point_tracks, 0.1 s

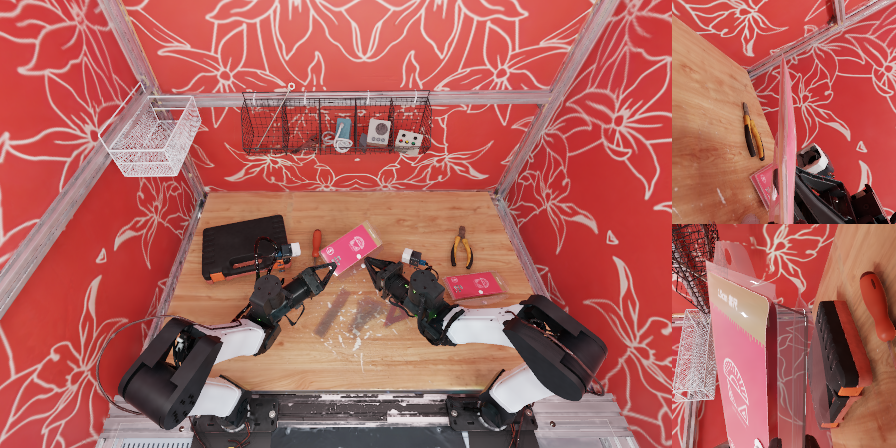R 90 103 837, -63 -52 58, 7 70 71, 11. L -13 111 805, 77 -49 41, 31 -28 -91, 9. Camera 875, -1 -64 -77
0: (403.9, 291.4, 0.768)
1: (369.7, 259.0, 0.826)
2: (369.6, 266.1, 0.848)
10: (292.2, 295.0, 0.756)
11: (332.5, 266.6, 0.792)
12: (329.2, 268.3, 0.818)

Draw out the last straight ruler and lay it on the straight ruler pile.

0: (403.8, 291.4, 0.768)
1: (369.7, 259.1, 0.827)
2: (369.6, 265.9, 0.848)
10: (291.6, 295.1, 0.759)
11: (331.0, 265.8, 0.795)
12: (329.1, 268.5, 0.818)
